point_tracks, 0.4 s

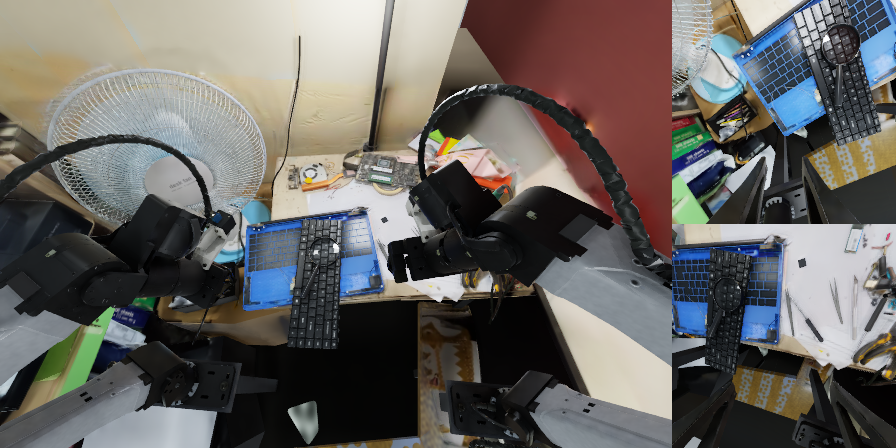R 144 69 489, -16 26 95, 97 -12 19, 93. L -214 102 509, 19 22 96, 90 35 -25, 37. Camera 623, -4 -51 -86
0: (453.5, 250.6, 0.375)
1: (386.5, 266.7, 0.479)
2: (443.8, 257.5, 0.500)
10: (173.9, 276.1, 0.394)
11: (234.7, 284.3, 0.502)
12: (210.5, 272.1, 0.516)

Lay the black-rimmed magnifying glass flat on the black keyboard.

0: (453.6, 250.7, 0.375)
1: (386.4, 266.6, 0.478)
2: (443.8, 257.4, 0.500)
10: (172.7, 276.7, 0.392)
11: (235.5, 284.7, 0.498)
12: (211.2, 271.8, 0.514)
